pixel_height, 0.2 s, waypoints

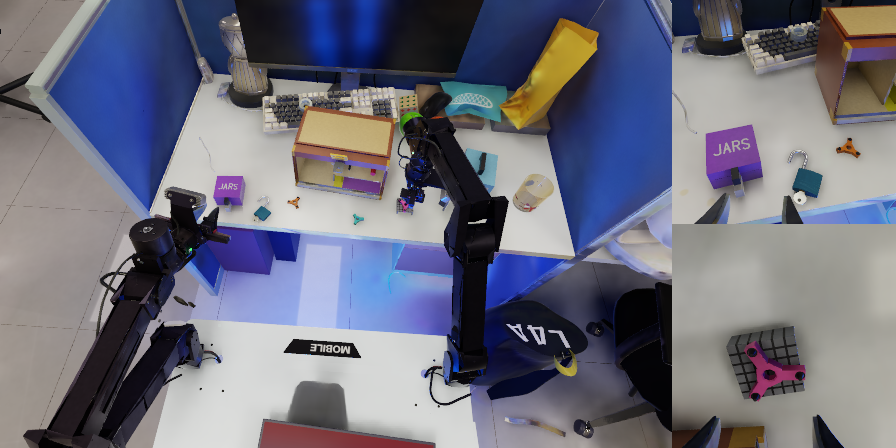R 219 832 549, 1 100 2, -26 2 -96, 43. L -271 708 423, 25 34 91, 96 -1 -27, 28. Camera 908, 2 88 48, 100 -2 0

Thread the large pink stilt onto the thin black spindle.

R410196076498500500501 L209209200500500500501
